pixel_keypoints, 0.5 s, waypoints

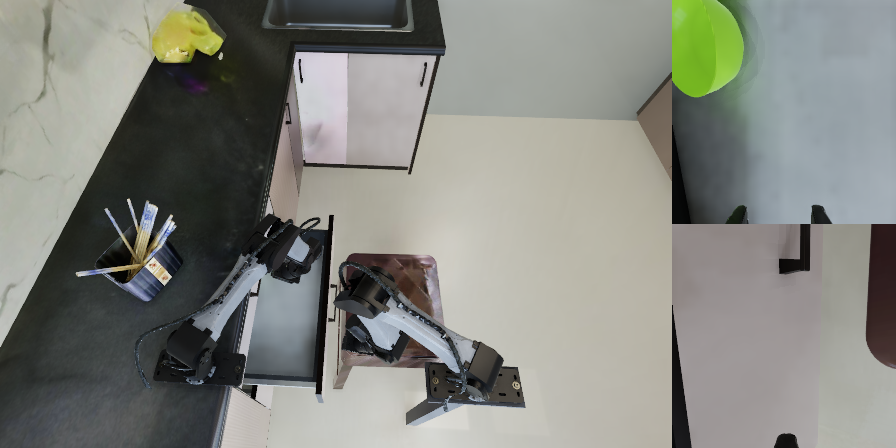R 30 362 1145, -50 23 84, 85 33 41, 0. L -211 182 1322, -57 27 78, 81 36 46, 31. Camera 907, -1 -54 -84

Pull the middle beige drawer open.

R530664533504655529515659537 L457567500449580502434571498
